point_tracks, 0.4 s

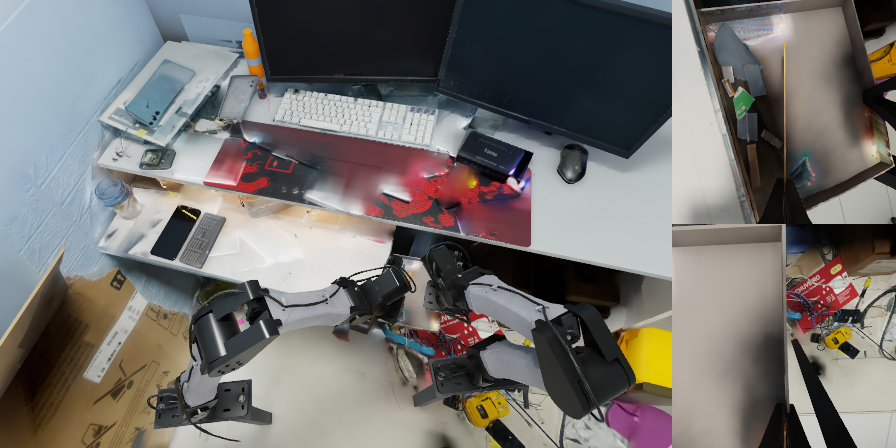R 270 197 970, 11 28 95, 97 19 -17, 2. L 137 194 941, 45 18 87, 83 26 -49, 2. Camera 936, -2 -49 -87
0: (450.5, 296.8, 0.855)
1: (437.8, 300.7, 0.971)
2: (446.8, 302.6, 0.968)
10: (373.7, 302.8, 0.836)
11: (395.6, 304.2, 0.935)
12: (387.6, 301.1, 0.946)

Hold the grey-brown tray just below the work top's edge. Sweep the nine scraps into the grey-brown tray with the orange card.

0: (449.6, 295.5, 0.856)
1: (436.6, 298.8, 0.973)
2: (444.5, 300.6, 0.970)
10: (361.7, 291.9, 0.779)
11: (379.9, 287.2, 0.889)
12: (371.7, 285.3, 0.896)
